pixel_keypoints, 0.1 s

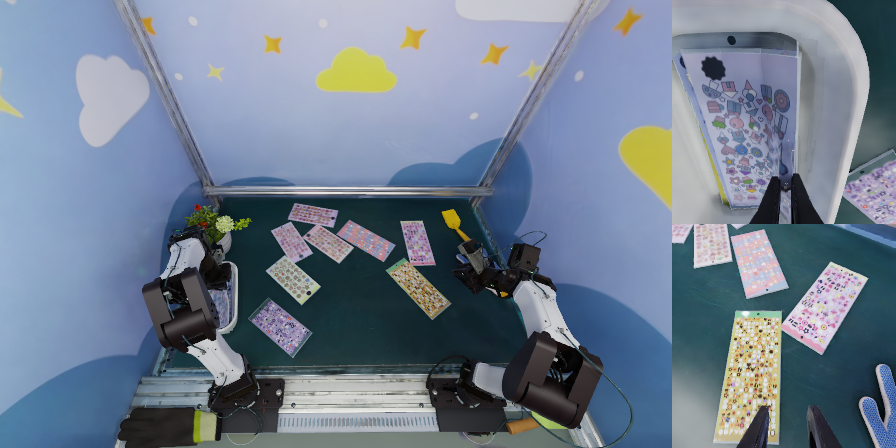R 379 143 848, -45 -5 89, 81 -44 38, 28. L -367 206 891, 4 64 77, 98 -17 9, 9. Camera 893, 1 -64 -77

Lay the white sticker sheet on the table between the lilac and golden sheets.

R659582500617573502625564498 L360558453382587459376588460
